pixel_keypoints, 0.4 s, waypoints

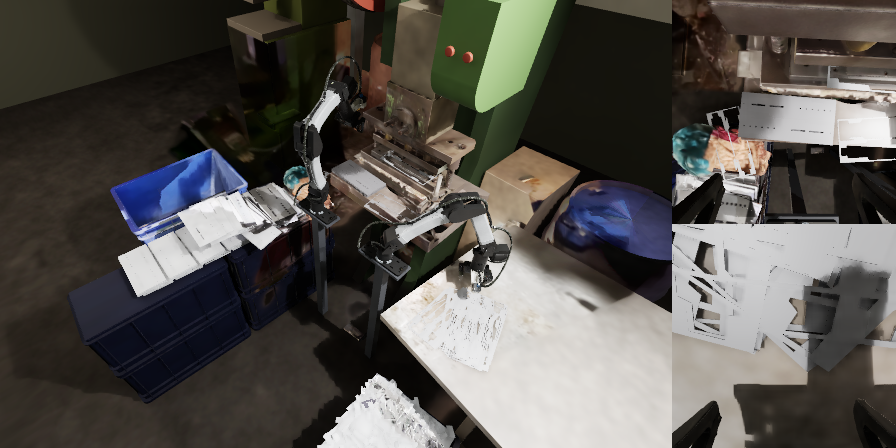R 592 250 1584, 1 75 66, -97 -16 19, 93. L 78 -436 1626, 34 38 86, 71 49 -50, 93. Camera 1170, 0 -70 -71

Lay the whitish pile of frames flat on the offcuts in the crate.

R641559501646590501620582500
